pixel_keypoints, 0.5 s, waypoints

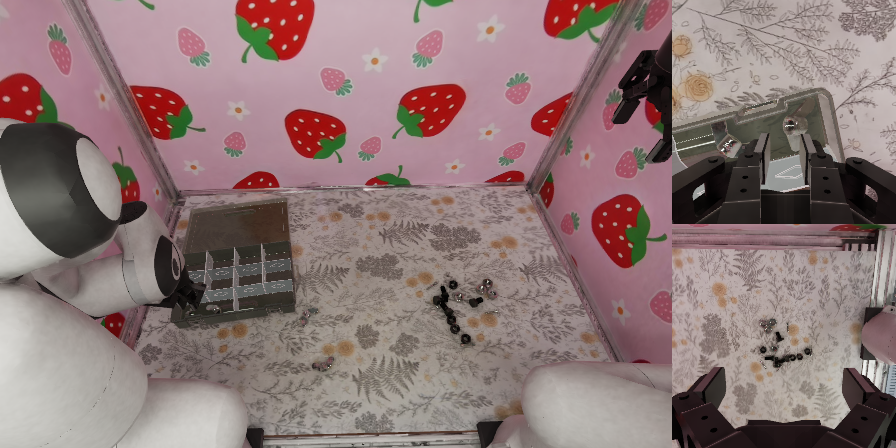R 437 -125 544, 3 64 76, 3 76 -65, 85. L -356 190 898, 2 64 76, -99 -7 9, 23. Camera 866, -2 -64 -77

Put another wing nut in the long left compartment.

R854251499780341500819408500 L358561465361608462384602474
